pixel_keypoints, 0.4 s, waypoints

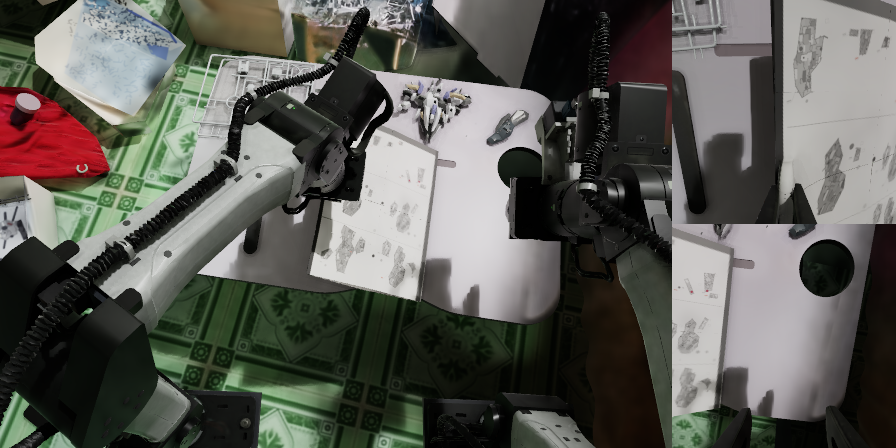R 240 -17 581, 2 -1 100, 100 2 -2, 46. L -11 -62 666, 8 5 100, 99 15 -9, 8. Camera 716, -1 -32 -95

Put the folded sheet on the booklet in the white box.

R742477500665479500723480500 L430385216465415272448412273
